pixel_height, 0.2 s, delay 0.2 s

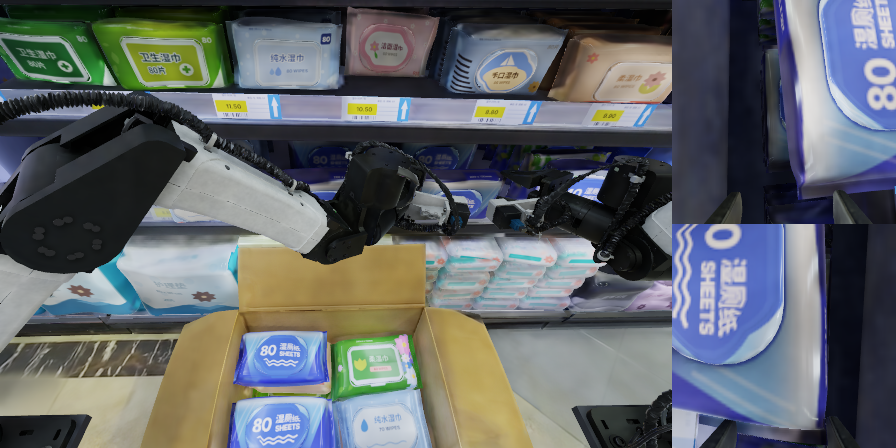R 317 352 463, -48 22 85, -5 -97 22, 50. L 142 329 457, 55 16 82, -5 99 -16, 51. Camera 431, 0 70 72, 100 -1 0

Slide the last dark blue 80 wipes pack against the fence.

R535189109506510495540 L412190111498495509540
